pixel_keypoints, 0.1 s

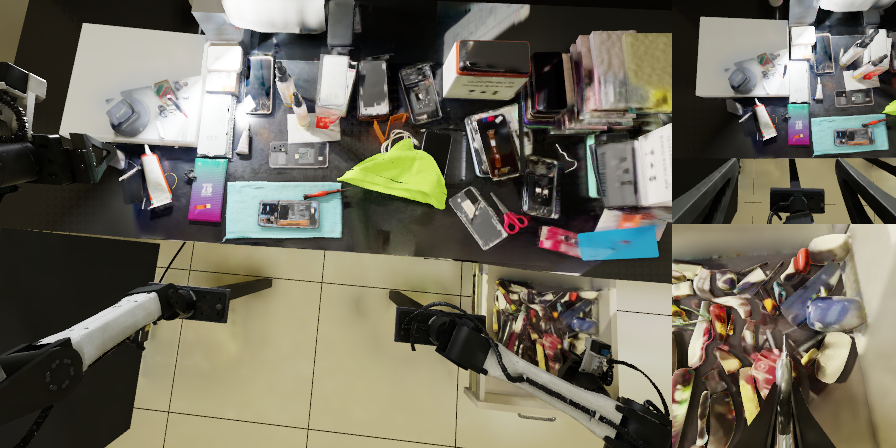R 665 371 859, 18 -39 90, 97 21 -10, 13. L -407 -117 472, 7 -37 93, 100 7 -5, 94. Camera 759, -4 -13 -99

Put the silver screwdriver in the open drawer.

R743742530717685523723688526 L160410500
